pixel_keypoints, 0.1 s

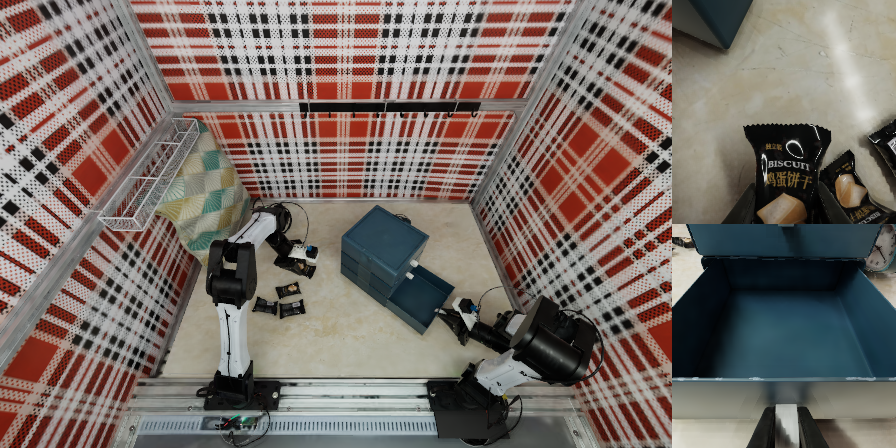R 344 287 875, -69 -24 68, 66 -58 47, 13. L -121 152 952, 46 70 54, -33 70 -63, 34. Camera 895, 0 -64 -77

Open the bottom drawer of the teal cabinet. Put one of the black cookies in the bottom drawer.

R647663500606639503609631496 L445525475462568482467552475
